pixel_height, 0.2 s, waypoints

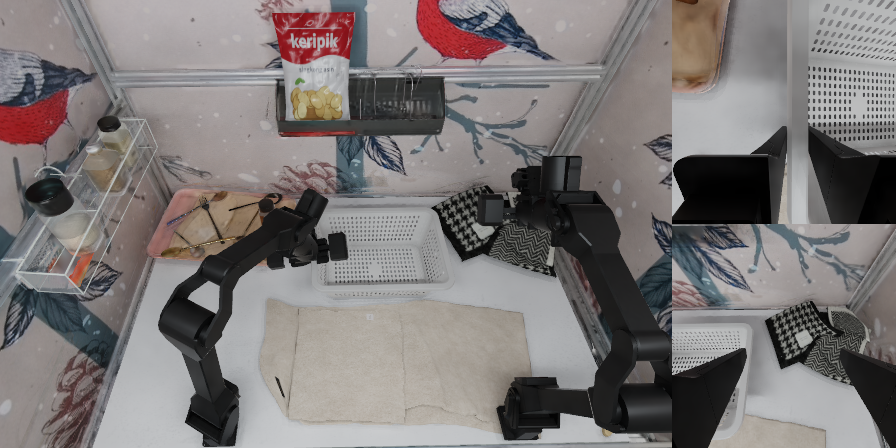R 371 604 561, 0 65 76, 100 0 0, 86. L -56 787 554, 17 92 35, 98 -19 3, 15. Camera 899, 0 76 65, 100 0 0

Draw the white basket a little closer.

R511206296500500500500 L310265109501492499494
